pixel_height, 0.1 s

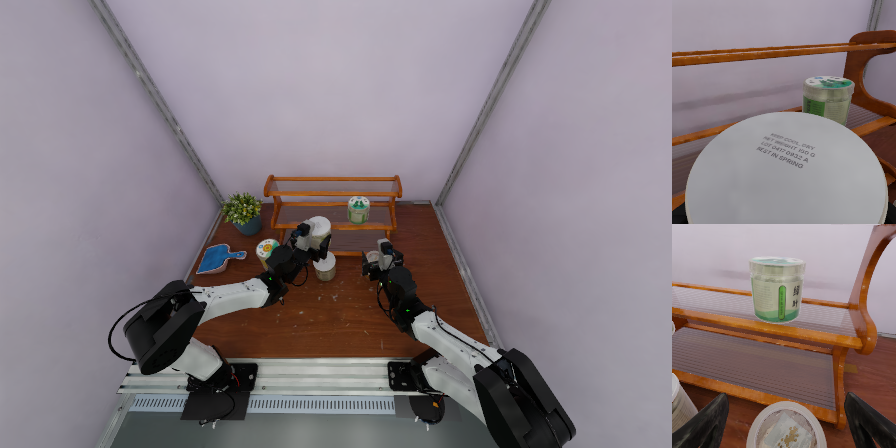R 123 616 389, -21 16 97, 98 -3 22, 90. L -74 567 439, 48 2 87, 87 1 -49, 81. Camera 780, -2 77 64, 100 2 0

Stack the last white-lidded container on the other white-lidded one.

R372241190509504505501 L320240219508505492494
